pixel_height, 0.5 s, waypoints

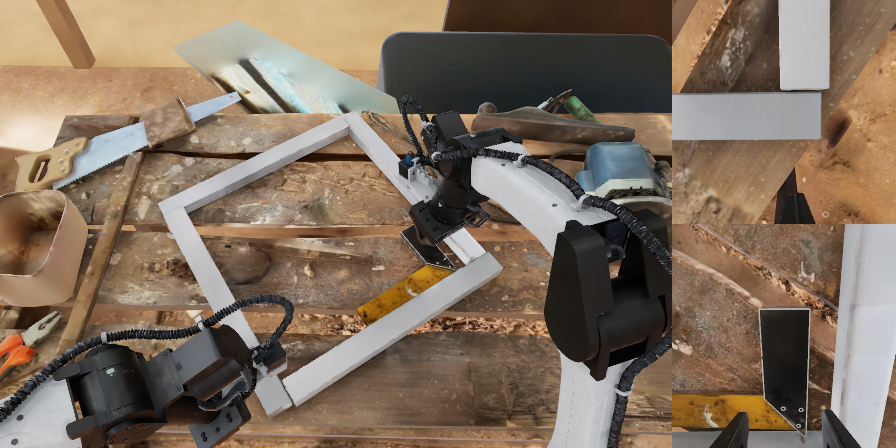R 169 710 438, -8 99 12, 84 0 54, 42. L -136 692 151, 30 94 19, 54 0 -84, 0. Camera 784, 0 84 54, 100 0 0

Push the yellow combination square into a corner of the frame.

R415251038497501498458 L238402090500501499500
